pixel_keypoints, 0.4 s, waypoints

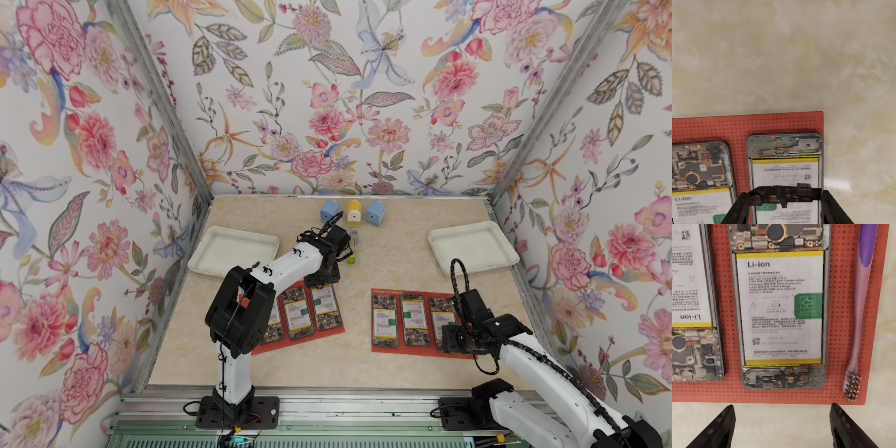R 326 323 841, 0 42 91, 100 4 -2, 57. L -48 170 946, -6 42 91, 98 -15 14, 46. Camera 913, 1 -63 -78

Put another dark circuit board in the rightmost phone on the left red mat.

R636670500605674500631676500 L485568533493580528476586529
